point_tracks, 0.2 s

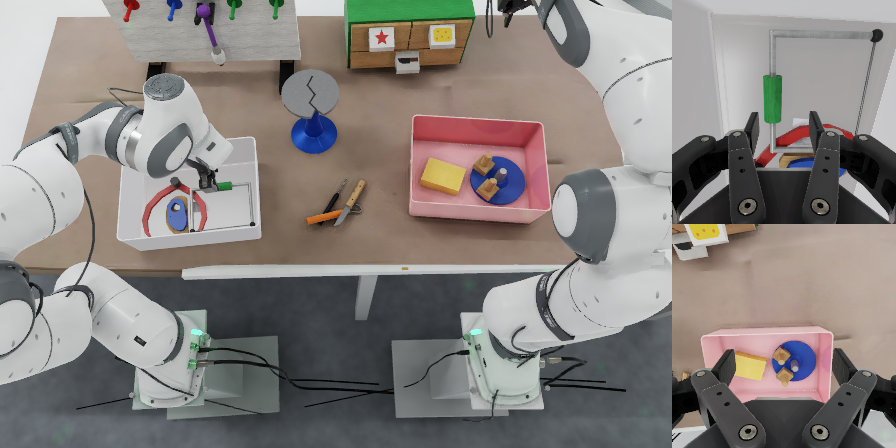R 388 -399 976, 3 33 94, 99 9 -6, 88. L -292 -107 1155, 2 39 92, 15 91 -38, 48. Camera 1110, -1 -38 -92
0: (551.6, -22.3, 0.862)
1: (501.3, 24.2, 0.979)
2: (555.7, 27.5, 0.972)
10: (199.7, 152.9, 1.045)
11: (214.5, 191.7, 1.142)
12: (212.8, 166.8, 1.168)

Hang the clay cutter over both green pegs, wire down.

0: (551.6, -22.3, 0.862)
1: (501.3, 24.2, 0.979)
2: (555.8, 27.5, 0.972)
10: (202.0, 152.8, 1.065)
11: (216.1, 190.9, 1.163)
12: (214.5, 166.5, 1.189)
